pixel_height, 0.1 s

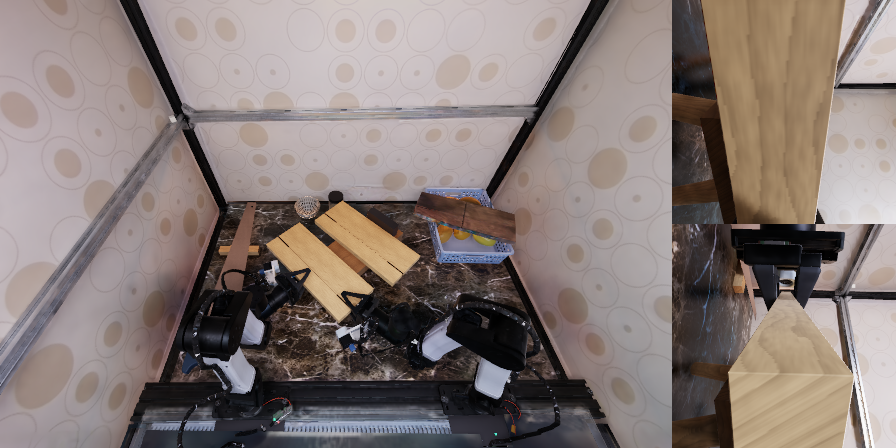R 24 752 357, -78 1 62, -1 -100 -1, 21. L -95 751 434, 73 1 69, 0 -100 0, 19. Camera 891, -1 76 65, 100 1 0

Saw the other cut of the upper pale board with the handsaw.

R346298137499500499479 L307274140500500500481
